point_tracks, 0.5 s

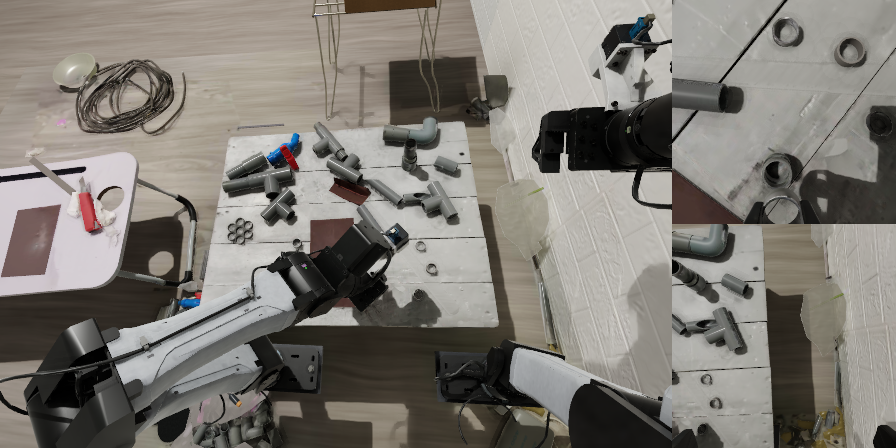R 310 -94 436, 11 -6 99, 99 1 -11, 95. L 74 96 654, 48 7 88, 60 70 -38, 20. Camera 700, -11 -40 -91
0: (654.8, 131.0, 0.317)
1: (531.0, 151.2, 0.442)
2: (627.3, 149.9, 0.429)
10: (346.2, 278.5, 0.549)
11: (381.2, 282.0, 0.646)
12: (367.8, 266.0, 0.661)

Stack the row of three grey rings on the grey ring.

0: (654.6, 131.0, 0.317)
1: (530.9, 151.2, 0.442)
2: (627.2, 149.8, 0.429)
10: (347.5, 277.2, 0.550)
11: (381.8, 279.2, 0.649)
12: (369.1, 264.7, 0.663)
